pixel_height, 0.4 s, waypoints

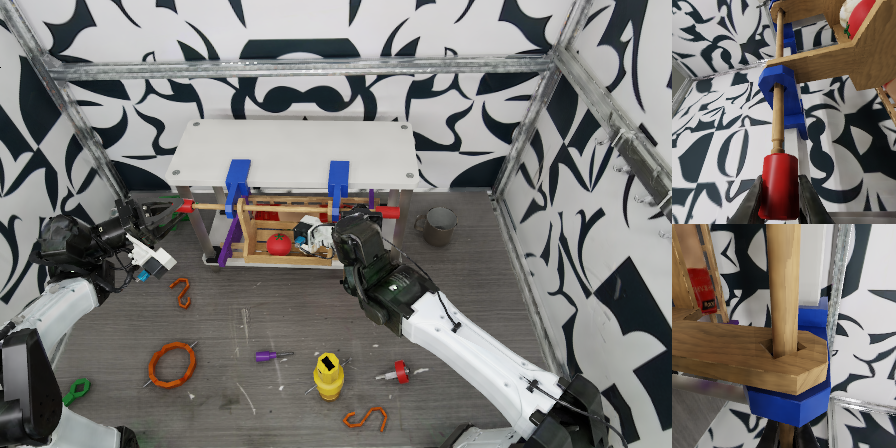R 41 553 485, 3 25 97, 2 -97 25, 9. L -296 551 494, 89 -10 44, -1 97 23, 24. Camera 889, 0 77 63, 100 1 0

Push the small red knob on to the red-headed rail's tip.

R360211336500500500491 L183208338501501501476
